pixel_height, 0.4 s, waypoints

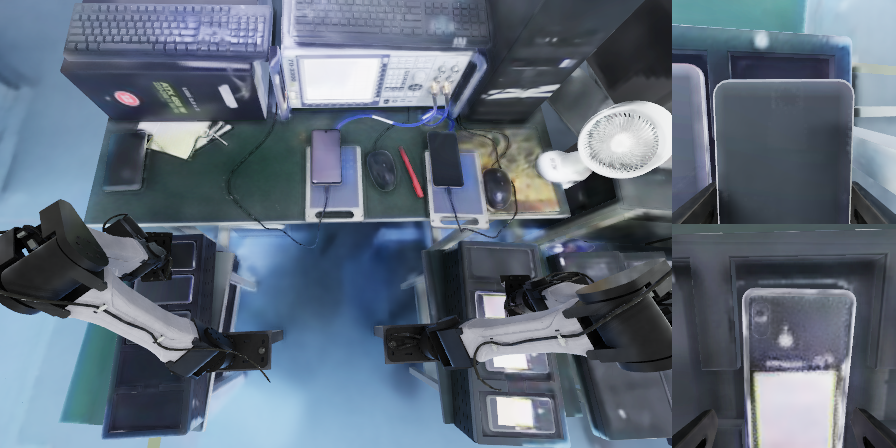R 491 830 41, 27 96 0, -5 2 -100, 91. L -476 843 170, -36 91 21, -2 -23 97, 80. Camera 997, 2 95 30, 100 -2 0

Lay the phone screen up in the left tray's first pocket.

R509306164498502503501 L161257152499499499487
